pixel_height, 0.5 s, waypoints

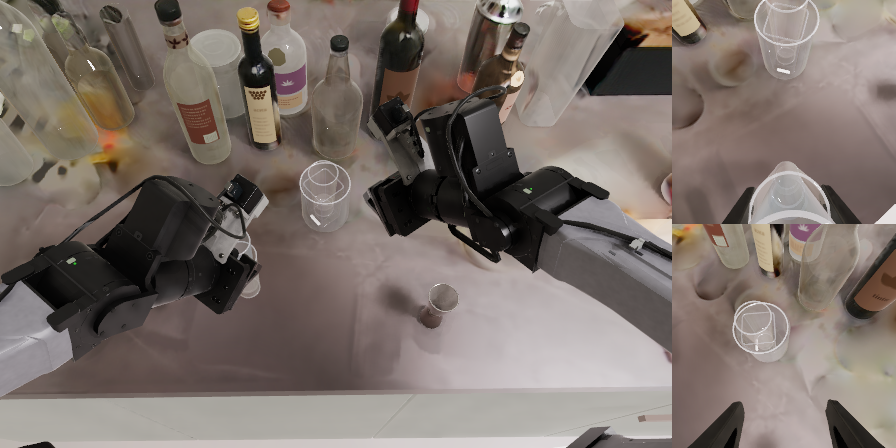R 86 520 356, -39 71 58, 81 -2 58, 61. L -109 561 265, 35 79 50, 81 0 -58, 46. Camera 702, 3 87 50, 100 -3 0

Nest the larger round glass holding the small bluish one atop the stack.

R482234212494499500501 L274175240507500495455
